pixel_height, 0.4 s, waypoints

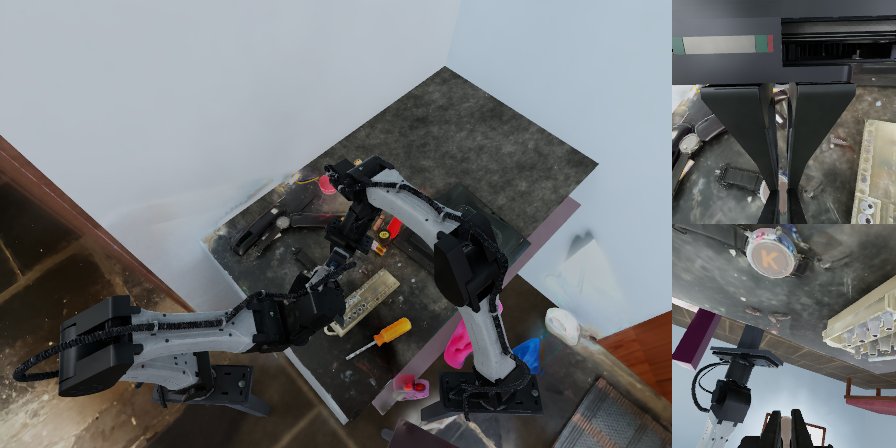R -22 806 349, -45 76 -48, 87 23 -44, 7. L -31 797 326, 30 49 82, 86 23 -46, 5. Camera 936, -2 87 49, 100 2 0

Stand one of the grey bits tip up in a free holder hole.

R333264128500500500509 L328272139499501500495
